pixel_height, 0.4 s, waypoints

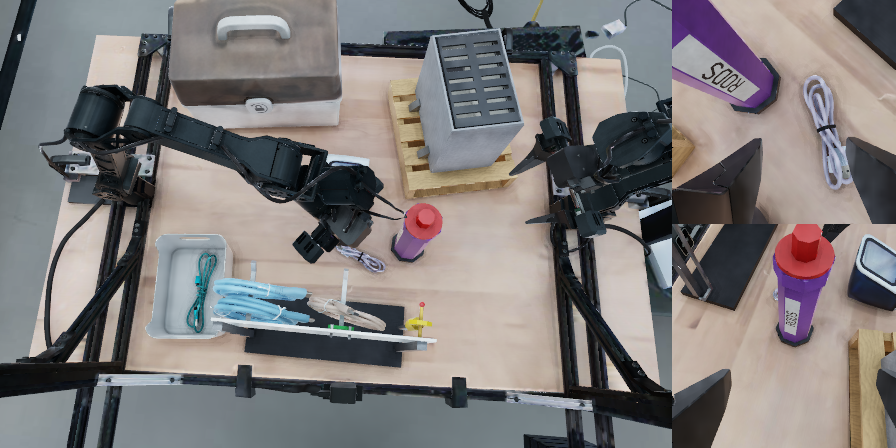R 292 692 238, -67 73 -14, -22 -2 97, 77. L 35 823 215, 49 85 -20, -68 22 -70, 45. Camera 942, 0 96 27, 100 0 0

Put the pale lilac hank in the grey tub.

R533194256498500495501 L345241069516525514501
